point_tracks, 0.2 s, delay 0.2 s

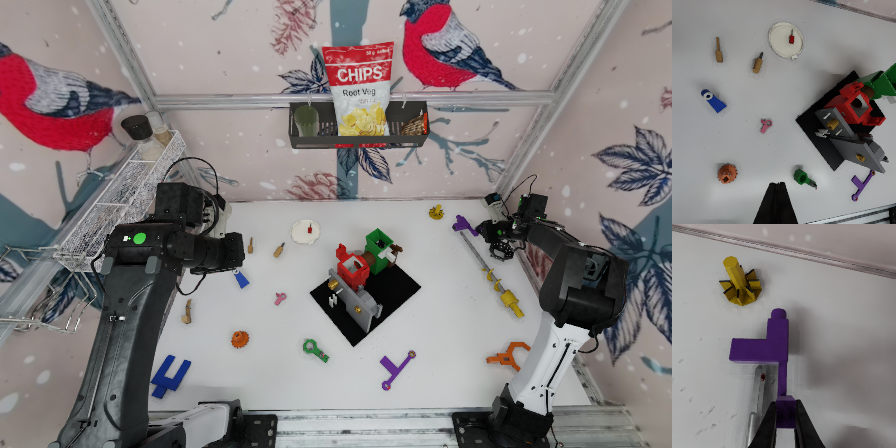R 486 14 936, -21 -3 98, 96 -21 20, 14. L -208 68 599, 22 17 96, 97 -18 -19, 0. Camera 798, -1 -65 -76
0: (510.1, 229.7, 0.819)
1: (476.5, 229.2, 0.933)
2: (485.1, 227.0, 0.940)
10: (200.6, 251.8, 0.484)
11: (243.2, 255.1, 0.597)
12: (234.8, 256.6, 0.601)

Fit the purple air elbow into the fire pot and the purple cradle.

0: (508.0, 236.6, 0.770)
1: (473.9, 233.1, 0.884)
2: (479.2, 231.5, 0.888)
10: (200.5, 251.9, 0.484)
11: (243.2, 255.1, 0.597)
12: (234.8, 256.5, 0.601)
